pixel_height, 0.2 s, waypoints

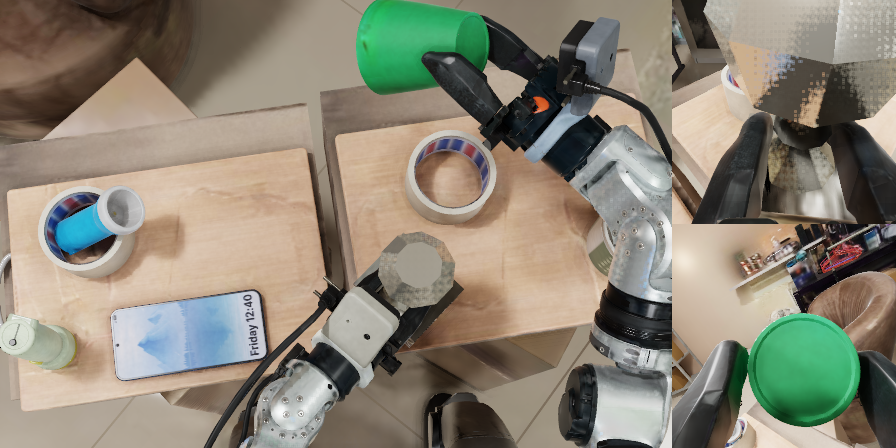R 93 618 297, -72 -11 68, 57 46 68, 58. L 70 795 142, 62 23 75, 77 1 -64, 31. Camera 920, 0 97 24, 100 0 0

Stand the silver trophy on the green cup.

R457042302500500500459 L408273164500500500469
